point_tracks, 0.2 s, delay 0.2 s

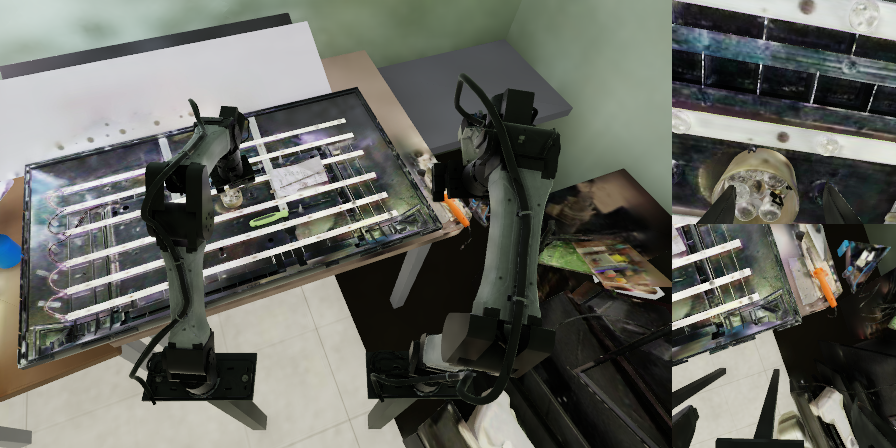R 231 -63 738, -2 12 99, 100 -2 3, 92. L -268 -93 1051, -11 41 91, 88 -39 28, 53. Camera 881, 2 -53 -85
0: (486.2, 174.5, 0.619)
1: (430.5, 190.6, 0.736)
2: (490.1, 189.5, 0.740)
10: (229.0, 164.1, 0.942)
11: (248.0, 183.8, 1.061)
12: (221.8, 193.8, 1.041)

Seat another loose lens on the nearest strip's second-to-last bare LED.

0: (486.3, 174.4, 0.619)
1: (430.6, 190.4, 0.736)
2: (490.1, 189.5, 0.739)
10: (229.3, 165.1, 0.943)
11: (248.9, 185.4, 1.062)
12: (222.2, 195.6, 1.041)
